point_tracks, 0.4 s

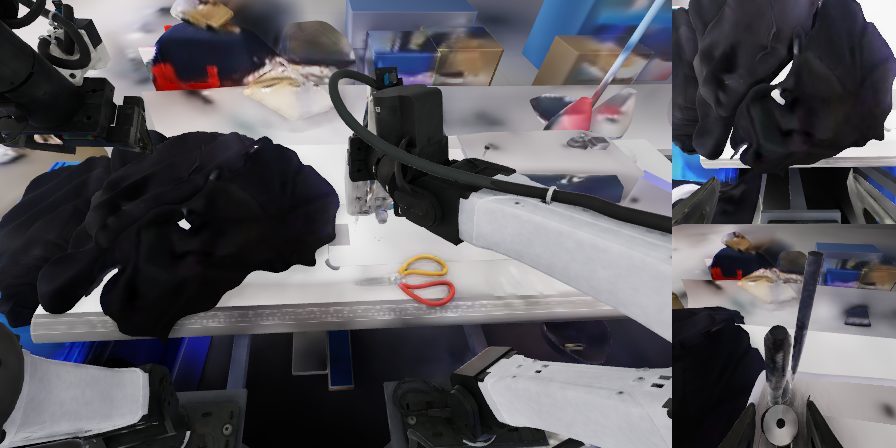R 54 -134 531, -17 -47 87, 98 -13 12, 33. L -293 -101 413, -4 23 97, 100 -1 5, 92. Camera 565, 2 -65 -76
0: (391.8, 165.2, 0.427)
1: (352.8, 144.4, 0.528)
2: (384.2, 141.3, 0.534)
10: (23.0, 83.8, 0.296)
11: (152.1, 145.5, 0.415)
12: (61.9, 145.1, 0.410)

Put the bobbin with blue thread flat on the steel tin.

0: (391.6, 165.5, 0.428)
1: (357.6, 144.3, 0.530)
2: (379.3, 142.2, 0.534)
10: (23.0, 83.8, 0.296)
11: (152.1, 145.3, 0.415)
12: (61.9, 145.0, 0.410)
